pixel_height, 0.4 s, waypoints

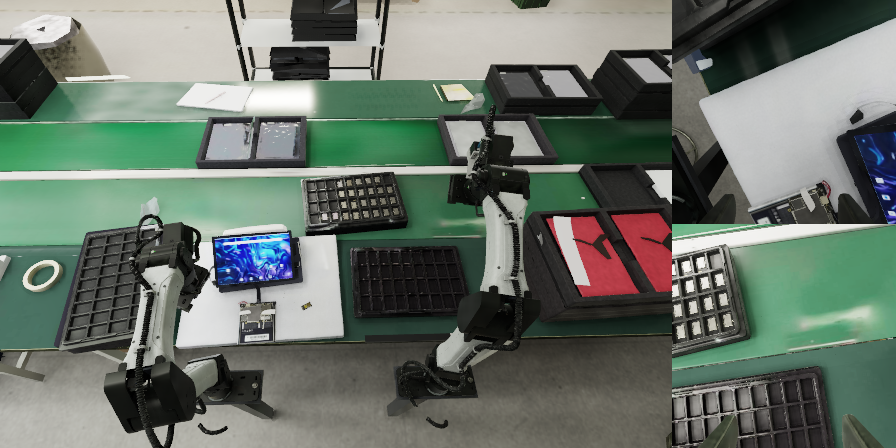R 333 683 550, 6 83 55, 99 0 -12, 60. L -362 826 331, -22 97 8, 31 -1 95, 57. Camera 990, 1 83 55, 100 -1 0

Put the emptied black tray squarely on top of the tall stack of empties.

R463194307500500500501 L250280170510539502501
